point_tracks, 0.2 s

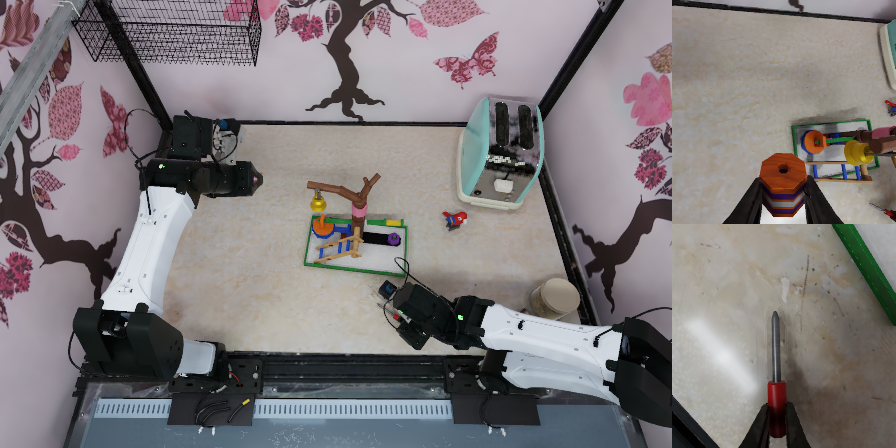R 157 224 885, -28 22 94, 64 -68 35, 12. L -179 -95 813, 37 -10 93, 93 5 -36, 29. Camera 918, 0 -49 -87
0: (430.5, 322.0, 0.772)
1: (400.1, 326.3, 0.879)
2: (408.1, 315.6, 0.890)
10: (214.5, 178.2, 0.702)
11: (261.9, 179.2, 0.804)
12: (242.1, 179.0, 0.822)

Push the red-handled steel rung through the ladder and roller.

0: (416.8, 318.9, 0.766)
1: (390.2, 318.4, 0.877)
2: (396.5, 312.8, 0.883)
10: (226.9, 182.9, 0.730)
11: (272.4, 187.9, 0.828)
12: (265.4, 188.0, 0.838)
